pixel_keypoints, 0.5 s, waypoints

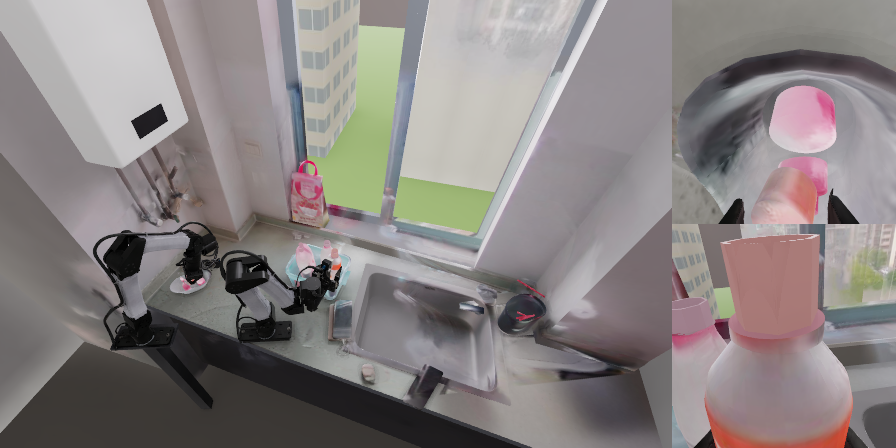R -12 169 1239, 43 -61 67, 90 35 -26, 58. L -630 236 1353, -35 69 64, 47 72 -52, 42. Camera 1165, 0 -72 -70

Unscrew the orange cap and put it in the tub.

R480603517489567513498573523 L356548484356582484353568480
